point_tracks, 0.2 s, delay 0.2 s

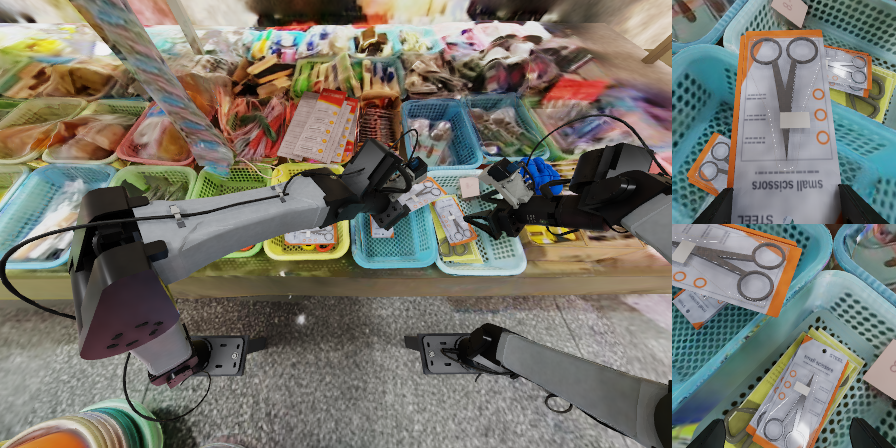R 337 -38 475, -39 -11 91, 71 -67 22, 75. L 149 -47 492, 67 2 74, 46 78 -43, 64. Camera 575, -1 -46 -89
0: (546.0, 210.6, 0.366)
1: (466.5, 221.5, 0.464)
2: (488.4, 195.4, 0.486)
10: (369.7, 199.6, 0.403)
11: (406.7, 218.0, 0.473)
12: (386.7, 192.9, 0.510)

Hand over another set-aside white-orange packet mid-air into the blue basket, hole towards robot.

0: (529.5, 237.7, 0.398)
1: (461.7, 232.7, 0.510)
2: (493.2, 218.3, 0.518)
10: (377.8, 214.1, 0.395)
11: (406.4, 215.3, 0.485)
12: (379.3, 199.7, 0.510)
